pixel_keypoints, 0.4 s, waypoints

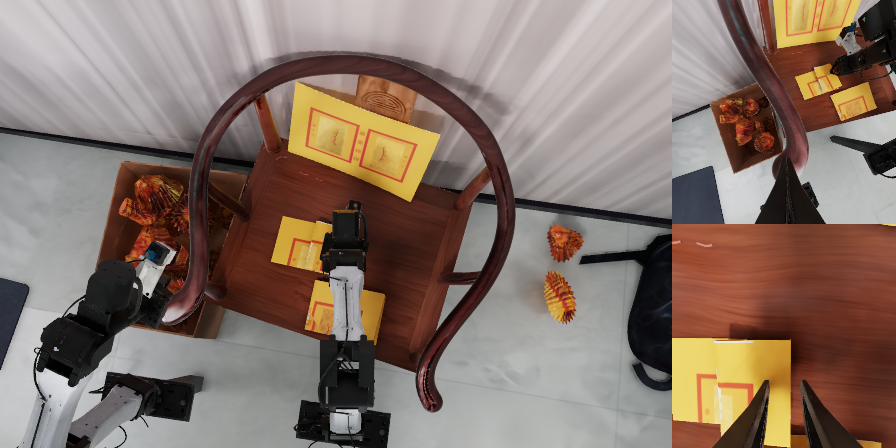R 18 52 1353, -1 -11 99, 97 23 4, 34. L -319 107 1053, 29 -28 91, 85 51 -11, 0. Camera 1374, 0 -21 -98

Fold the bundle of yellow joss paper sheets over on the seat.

R490531455473511456497521461 L291625500
